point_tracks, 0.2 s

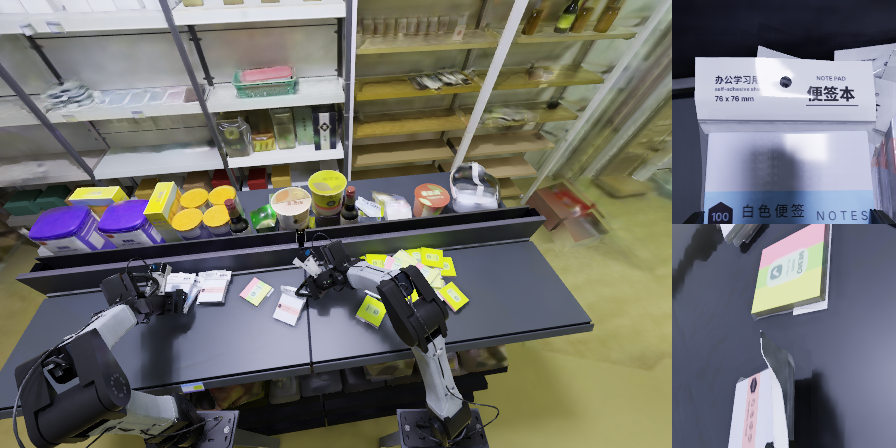R -119 220 866, -84 44 32, 28 -15 95, 5. L -510 228 846, -3 5 100, 100 -2 3, 76. Camera 854, -1 -65 -76
0: (330.0, 278.6, 0.828)
1: (297.2, 294.1, 0.854)
2: (300.4, 291.0, 0.878)
10: (147.7, 306.7, 0.727)
11: (188.7, 296.4, 0.848)
12: (157.6, 297.5, 0.845)

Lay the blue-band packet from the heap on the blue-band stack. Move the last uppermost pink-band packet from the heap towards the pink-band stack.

0: (330.9, 280.3, 0.836)
1: (298.8, 295.0, 0.867)
2: (301.3, 292.5, 0.885)
10: (149.4, 307.5, 0.735)
11: (184.5, 296.6, 0.854)
12: (167.3, 296.7, 0.855)
